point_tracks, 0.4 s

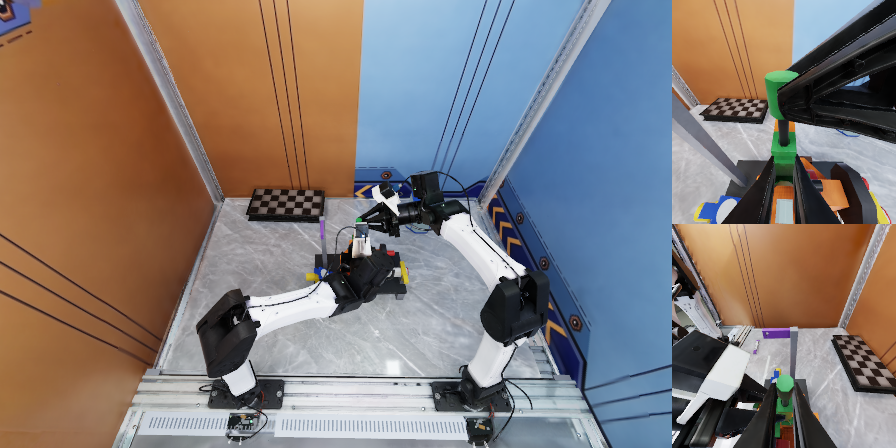R 75 -7 758, -97 18 16, -3 -75 66, 16. L 63 52 802, -1 -59 81, 100 -2 0, 18. Camera 897, -1 -64 -77
0: (408.3, 213.3, 0.739)
1: (364.2, 226.6, 0.746)
2: (362.9, 216.8, 0.770)
10: (361.6, 272.7, 0.705)
11: (364.6, 242.0, 0.802)
12: (351.4, 242.3, 0.802)

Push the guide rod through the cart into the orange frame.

0: (409.0, 214.2, 0.740)
1: (364.6, 224.8, 0.753)
2: (363.9, 219.3, 0.767)
10: (361.7, 272.7, 0.705)
11: (361.5, 242.0, 0.802)
12: (354.5, 242.2, 0.802)
